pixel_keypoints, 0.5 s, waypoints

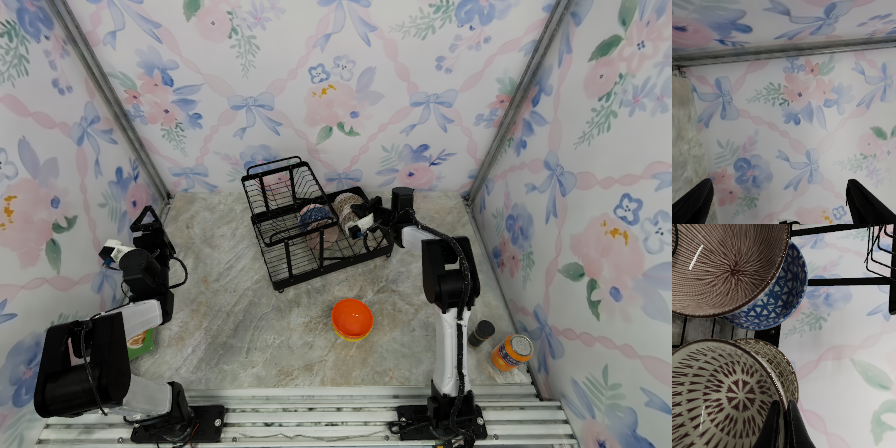R 60 -50 1039, -75 -26 60, -20 -78 -59, 6. L -469 -3 834, -31 -79 53, 14 -59 -80, 93. Camera 895, 2 -64 -77

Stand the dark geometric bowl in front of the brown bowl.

R549494500519486503519480509 L320557500313478500326516500
